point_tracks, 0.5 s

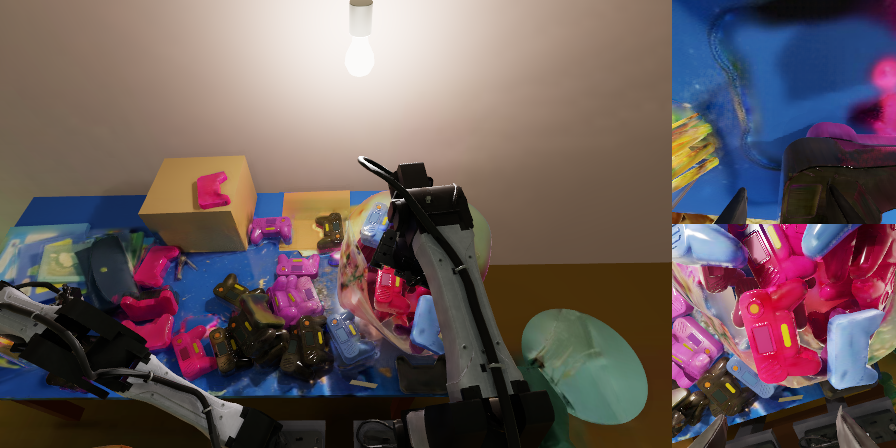R 121 89 667, 2 44 90, 92 36 -19, 65. L -594 279 788, -8 58 81, 100 8 4, 47. Camera 817, -3 -64 -77
0: (412.3, 247.7, 0.559)
1: (379.5, 263.3, 0.675)
2: (423.0, 280.7, 0.659)
10: (33.4, 332.5, 0.691)
11: (81.9, 351.7, 0.790)
12: (50.7, 349.6, 0.787)

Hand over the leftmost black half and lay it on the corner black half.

0: (379.2, 242.4, 0.553)
1: (348.5, 250.7, 0.671)
2: (365.5, 292.8, 0.638)
10: (36.6, 329.7, 0.697)
11: (83.7, 349.3, 0.795)
12: (52.9, 347.4, 0.792)
